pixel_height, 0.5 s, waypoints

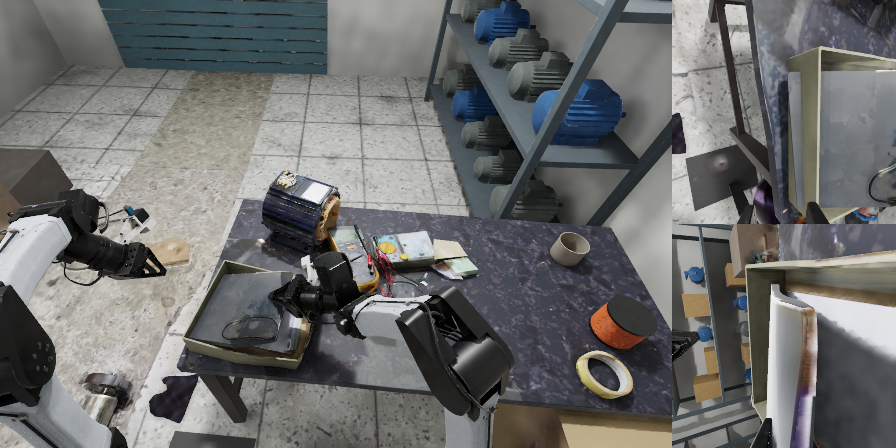R -122 708 416, -86 43 28, 42 90 -7, 14. L -380 650 442, 45 86 24, 89 -41 -20, 30. Camera 801, 2 74 67, 100 -2 0

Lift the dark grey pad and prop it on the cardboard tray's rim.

R278287140500501498486 L160271139512542505515
